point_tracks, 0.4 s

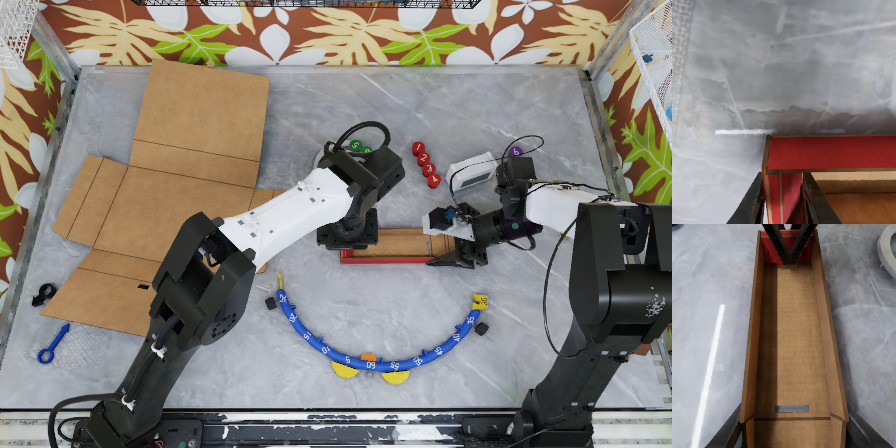R 179 41 905, -75 28 60, -1 -91 41, 60. L 19 38 897, 0 40 92, 100 0 0, 22. Camera 854, 0 -41 -91
0: (493.6, 228.2, 0.833)
1: (434.5, 266.4, 0.889)
2: (430.6, 226.2, 0.922)
10: (347.7, 217.8, 0.787)
11: (358.0, 244.6, 0.897)
12: (334.9, 244.7, 0.897)

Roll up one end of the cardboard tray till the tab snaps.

0: (493.7, 229.3, 0.835)
1: (436.1, 267.2, 0.895)
2: (432.0, 228.8, 0.926)
10: (342.9, 218.8, 0.790)
11: (348.8, 246.3, 0.900)
12: (334.0, 246.5, 0.899)
